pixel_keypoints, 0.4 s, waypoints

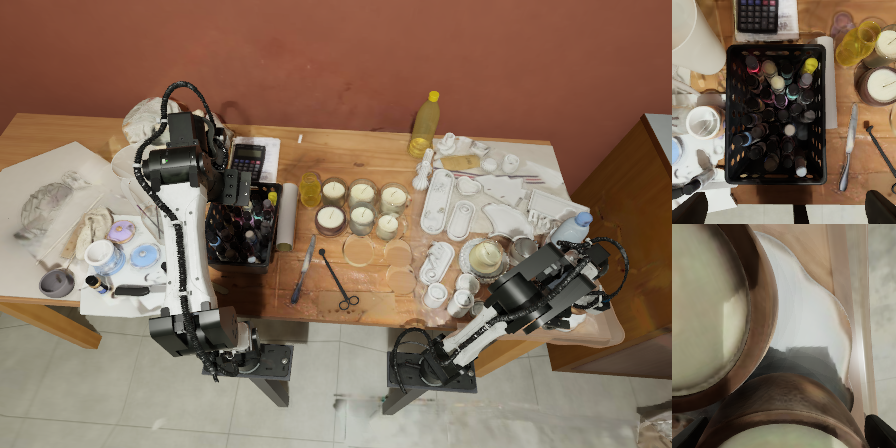R 539 218 975, 22 58 78, -24 81 -54, 93. L -237 -68 808, 2 7 100, 100 6 -2, 94. Camera 968, 1 -52 -85

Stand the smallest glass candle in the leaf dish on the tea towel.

R728577443714579453718647445 L369437500417454500362450500
